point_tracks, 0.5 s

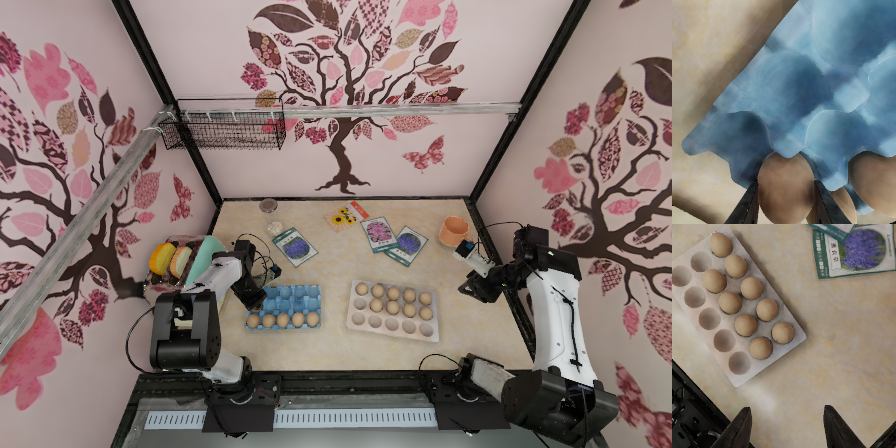R 354 160 730, -33 32 89, 70 -54 46, 49. L -262 254 877, 1 64 77, 72 53 -45, 38. Camera 888, -1 -64 -77
0: (507.3, 277.3, 0.623)
1: (461.1, 292.0, 0.714)
2: (473.5, 275.4, 0.746)
10: (245.1, 285.0, 0.785)
11: (260.2, 308.5, 0.864)
12: (249.8, 296.7, 0.890)

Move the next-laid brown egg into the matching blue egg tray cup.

0: (507.3, 277.2, 0.623)
1: (461.1, 291.9, 0.714)
2: (473.4, 275.5, 0.746)
10: (245.1, 285.2, 0.785)
11: (259.6, 308.5, 0.864)
12: (250.1, 297.7, 0.888)
